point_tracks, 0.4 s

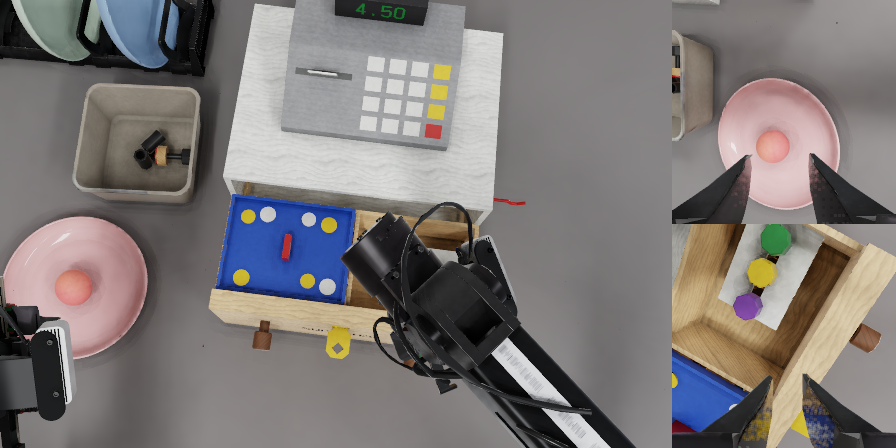R 75 92 719, -3 7 100, 33 94 -5, 18. L -306 122 694, 18 -14 97, 4 99 13, 32. Camera 907, 2 -28 -96
0: (421.1, 314.6, 0.600)
1: (397.7, 290.8, 0.720)
2: (409.2, 323.5, 0.718)
10: (-31.2, 379.1, 0.577)
11: (53.2, 360.9, 0.697)
12: (48.3, 313.8, 0.691)

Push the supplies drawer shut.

0: (388.1, 371.7, 0.591)
1: (386.9, 327.2, 0.710)
2: (400.2, 347.0, 0.710)
10: (-31.5, 378.8, 0.577)
11: (52.8, 360.6, 0.697)
12: (48.0, 313.8, 0.690)
